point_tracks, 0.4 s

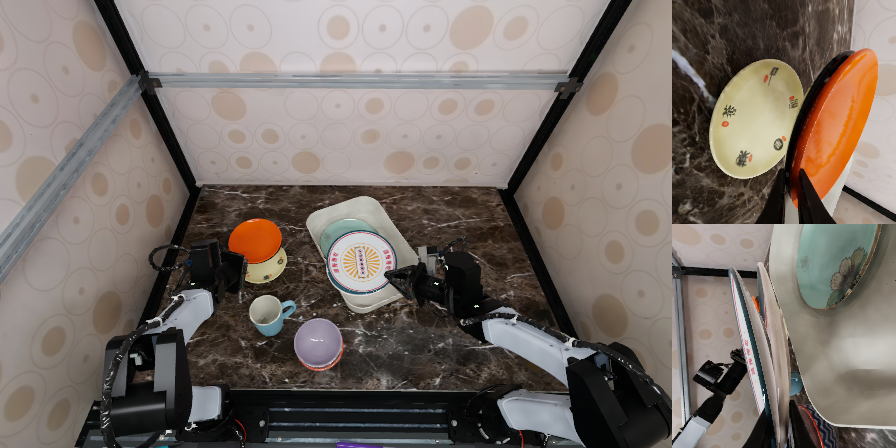R 133 129 823, -80 -17 58, 33 68 65, 12. L -253 106 912, 17 -18 97, 20 -96 -21, 10. Camera 874, 0 -63 -77
0: (436.8, 289.8, 0.753)
1: (388.2, 272.4, 0.813)
2: (391.1, 280.0, 0.834)
10: (221.6, 277.3, 0.796)
11: (244.6, 257.6, 0.909)
12: (243.0, 267.7, 0.915)

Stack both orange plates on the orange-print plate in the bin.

0: (417.7, 271.8, 0.775)
1: (382.4, 246.7, 0.857)
2: (383.7, 252.3, 0.869)
10: (221.7, 277.2, 0.796)
11: (244.4, 259.2, 0.910)
12: (243.4, 266.0, 0.914)
